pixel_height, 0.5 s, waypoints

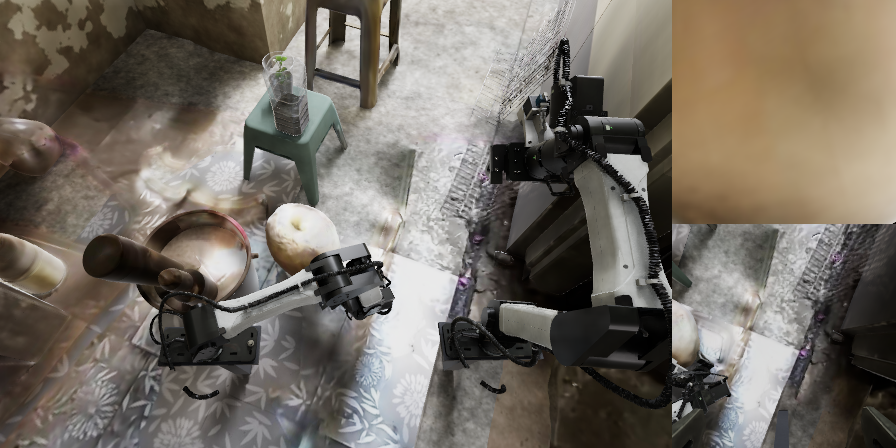R 339 599 433, -1 89 46, 100 1 1, 94. L -31 1117 397, -51 55 66, 79 1 61, 94. Camera 1188, 0 88 47, 100 0 0

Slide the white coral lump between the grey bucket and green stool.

R514169589500500500500 L317269075504488510500
